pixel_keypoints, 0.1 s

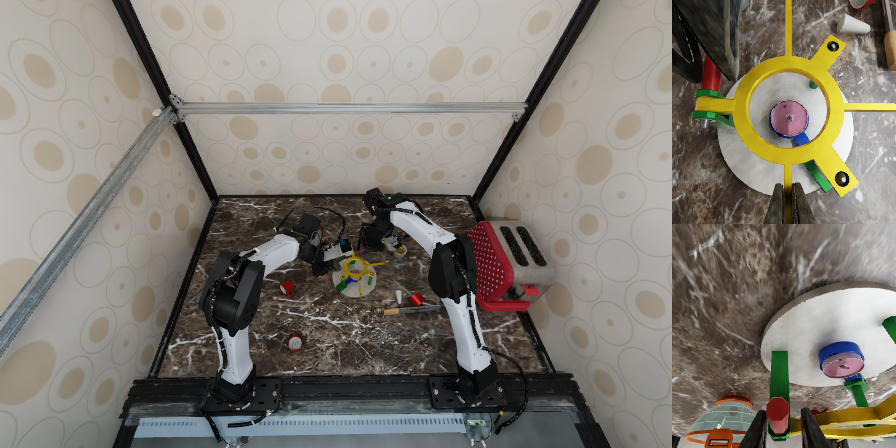R 88 93 958, -38 63 68, 11 76 -64, 24. L 4 144 918, 65 43 63, 12 76 -64, 5. Camera 885, 1 -63 -77

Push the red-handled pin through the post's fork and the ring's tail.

R545498472527521480530541473 L476545499502572497500557506
